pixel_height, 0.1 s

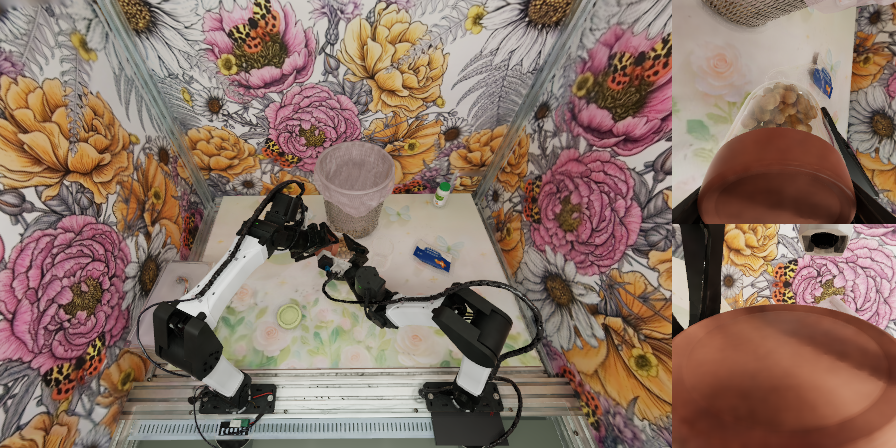R -3 713 475, -43 2 90, 62 -72 31, 84. L -41 673 453, 63 72 29, 75 -66 1, 82. Camera 909, -1 78 62, 100 1 0

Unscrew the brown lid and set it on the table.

R338248194499502499484 L323245241463456481484
